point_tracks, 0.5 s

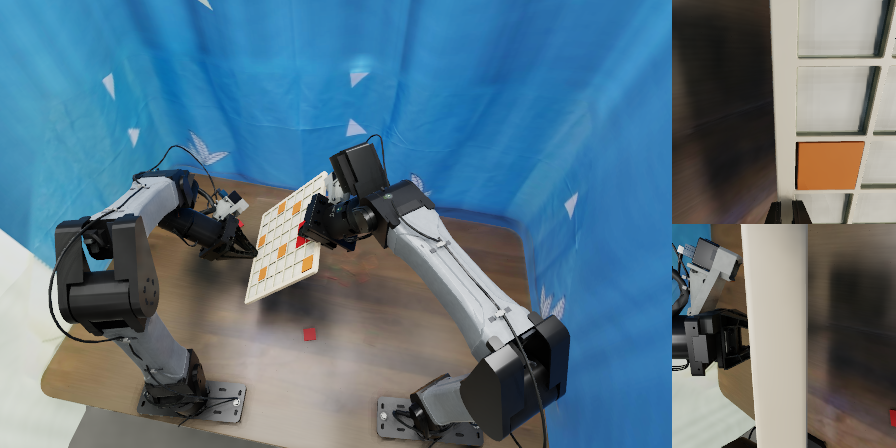R -57 16 706, -65 20 73, 73 43 53, 7. L -179 61 815, 74 43 52, 67 -38 -64, 7. Camera 836, 2 -55 -84
0: (349.5, 218.5, 0.619)
1: (299.3, 229.4, 0.699)
2: (310.5, 235.5, 0.714)
10: (198.9, 228.6, 0.753)
11: (254.8, 250.8, 0.806)
12: (248.0, 255.0, 0.823)

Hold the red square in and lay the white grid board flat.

0: (350.0, 219.4, 0.620)
1: (301.6, 230.8, 0.703)
2: (310.1, 235.3, 0.713)
10: (199.1, 228.9, 0.753)
11: (257.1, 249.6, 0.801)
12: (246.3, 256.5, 0.829)
